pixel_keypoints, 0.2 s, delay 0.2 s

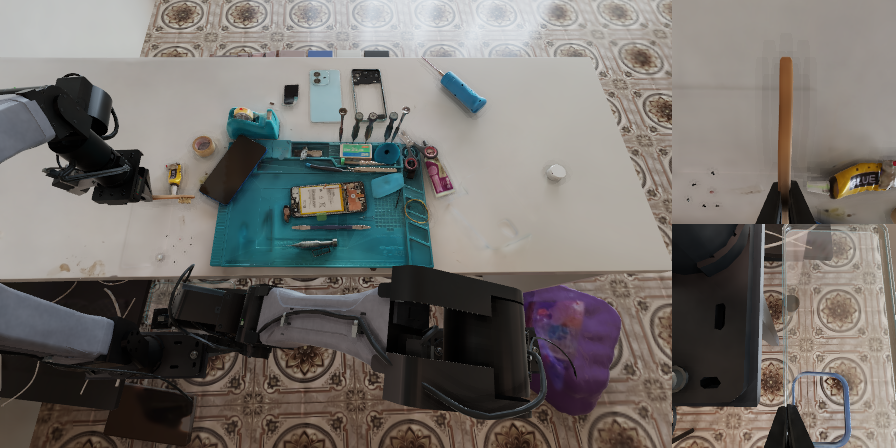R -226 187 575, -56 30 78, -3 -94 34, 2. L -389 -57 613, -1 36 93, -5 -93 36, 6. Camera 607, 1 -34 -94

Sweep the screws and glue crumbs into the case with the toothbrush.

R400644508379654506379641502 L287410529324453520323465523
